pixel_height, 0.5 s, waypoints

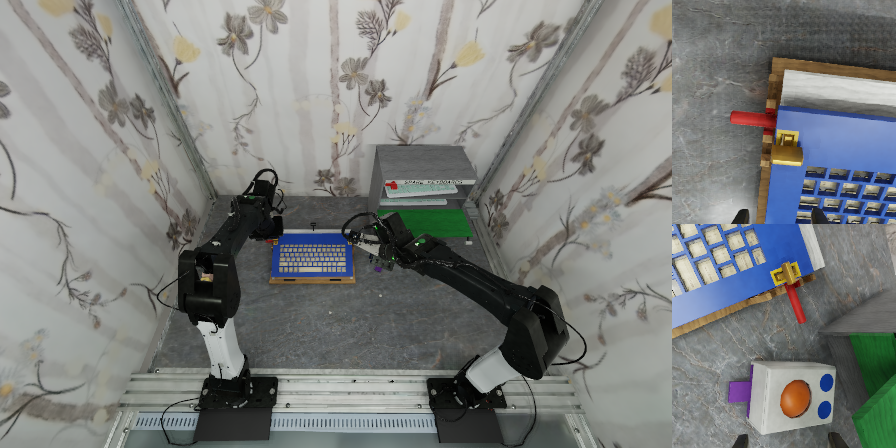R 138 697 466, -18 79 59, 34 -51 79, 34. L -204 745 544, 0 94 33, 99 -4 12, 28. Camera 878, 1 78 63, 100 -2 0

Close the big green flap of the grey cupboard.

R402251193515523527504 L276236150507518515500
